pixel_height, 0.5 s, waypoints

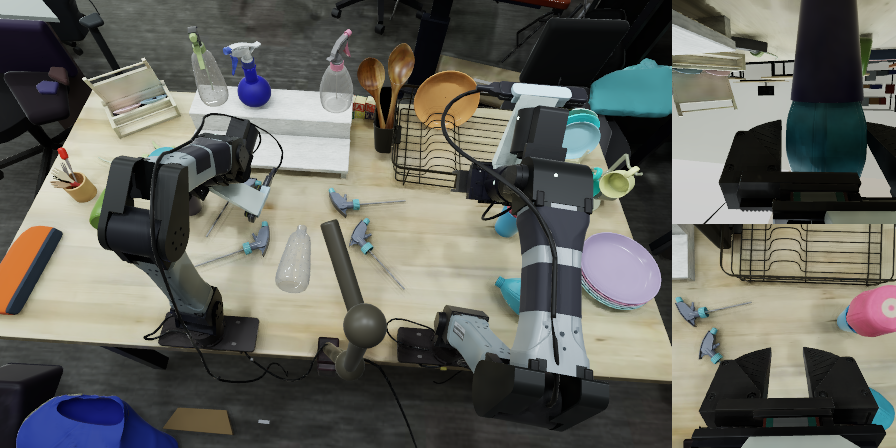R 275 591 422, 3 81 58, 100 1 -7, 38. L -364 716 526, -86 46 24, -28 -2 -96, 92. Camera 849, 1 87 49, 100 -1 0

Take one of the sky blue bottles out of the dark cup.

R479184258500500500501 L169174138505499498501
